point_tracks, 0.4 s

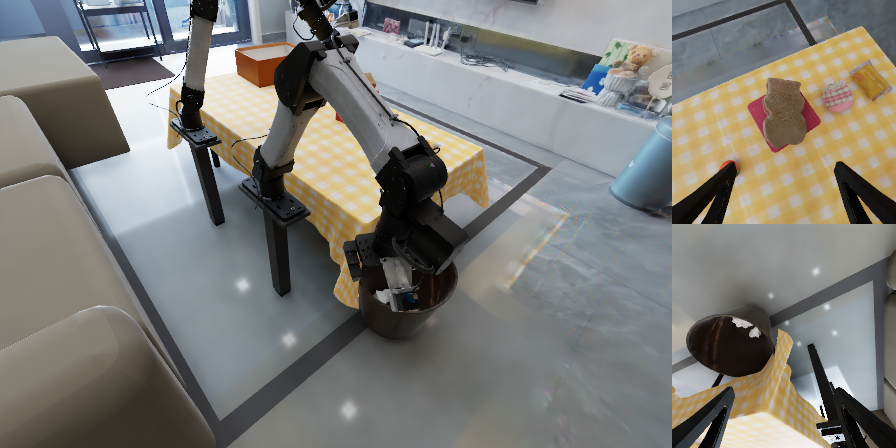R 82 93 626, -9 62 78, -97 12 -21, 94. L 15 -557 1079, 53 47 71, 32 66 -68, 94. Camera 553, 5 -73 -68
0: (392.0, 235.4, 0.532)
1: (405.5, 267.4, 0.637)
2: (349.9, 276.4, 0.614)
10: (320.2, 25.7, 0.995)
11: (346.3, 63.4, 1.041)
12: (335.1, 52.9, 1.118)

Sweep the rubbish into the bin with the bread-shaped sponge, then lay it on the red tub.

done
